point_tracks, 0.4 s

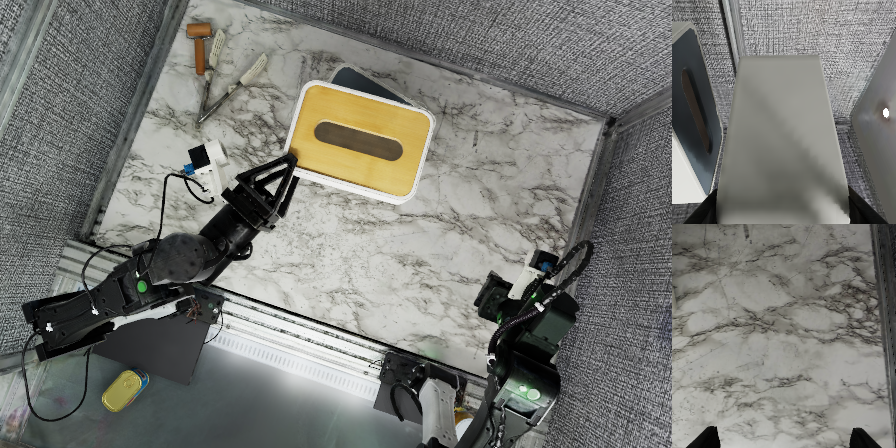R 311 107 876, 21 -43 88, 93 37 -4, 65. L -61 -76 666, 68 -73 2, -4 -7 -100, 60. Camera 1199, 0 -10 -99
0: (517.1, 324.8, 0.771)
1: (486.9, 274.9, 0.878)
2: (531.5, 292.6, 0.875)
10: (230.3, 232.2, 0.663)
11: (287.1, 162.4, 0.626)
12: (294.5, 173.0, 0.706)

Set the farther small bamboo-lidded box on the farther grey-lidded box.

0: (517.1, 324.8, 0.771)
1: (486.8, 274.8, 0.878)
2: (531.6, 292.7, 0.875)
10: (252.3, 215.9, 0.673)
11: (301.2, 140.0, 0.650)
12: (304.1, 151.4, 0.714)
